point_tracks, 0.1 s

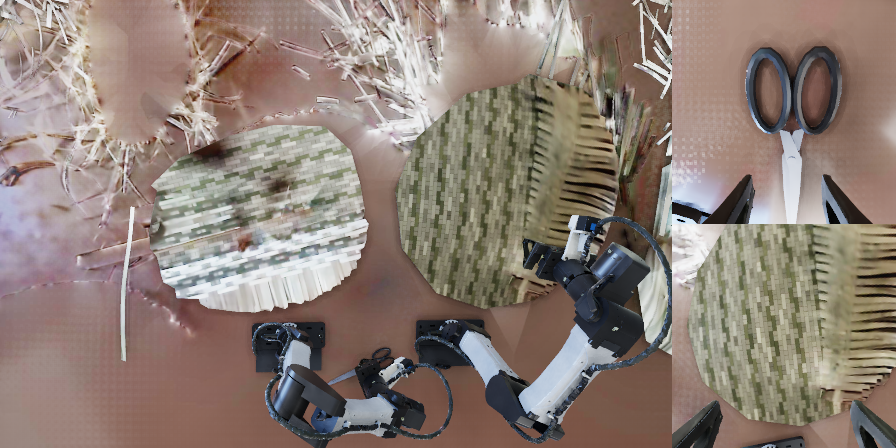R 459 51 890, 0 -46 89, 97 20 11, 93. L 86 402 1126, -13 -6 99, 37 92 11, 50. Camera 1143, 10 0 -99
0: (576.1, 279.3, 0.783)
1: (523.0, 242.2, 0.883)
2: (570.8, 252.4, 0.896)
10: (377.1, 390.5, 1.007)
11: (371.7, 381.4, 1.130)
12: (362.5, 359.0, 1.122)

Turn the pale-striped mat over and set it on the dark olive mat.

0: (583.1, 282.7, 0.784)
1: (531.4, 243.8, 0.885)
2: (578.1, 257.6, 0.898)
10: (378.7, 394.7, 0.970)
11: (372.8, 382.0, 1.094)
12: (363.1, 359.5, 1.083)
